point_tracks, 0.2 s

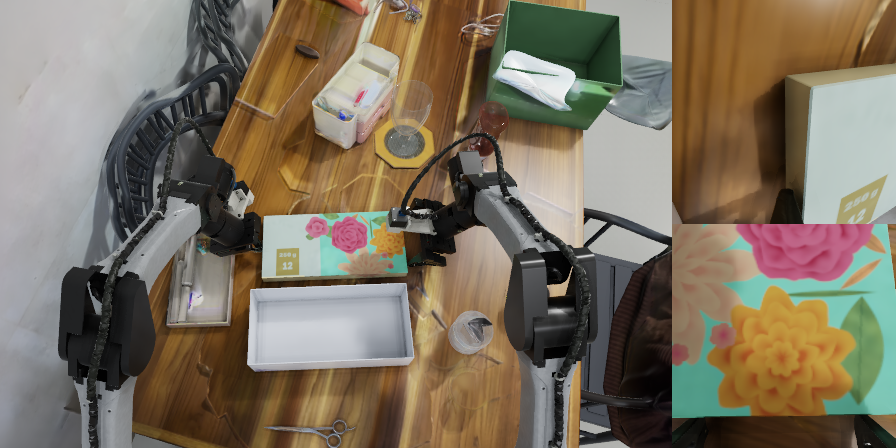R 154 36 960, -55 38 74, -4 -90 43, 93. L -159 48 952, 43 37 82, 90 -22 -37, 0. Camera 897, -1 -44 -90
0: (453.5, 219.2, 0.871)
1: (413.5, 267.5, 0.936)
2: (407.7, 217.1, 0.985)
10: (221.1, 225.9, 0.853)
11: (262.4, 246.4, 0.948)
12: (254.1, 248.4, 0.955)

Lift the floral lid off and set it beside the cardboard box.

0: (461.5, 217.5, 0.858)
1: (420.6, 267.5, 0.921)
2: (414.6, 216.9, 0.972)
10: (213.2, 226.0, 0.843)
11: (255.4, 249.6, 0.935)
12: (247.0, 251.6, 0.943)
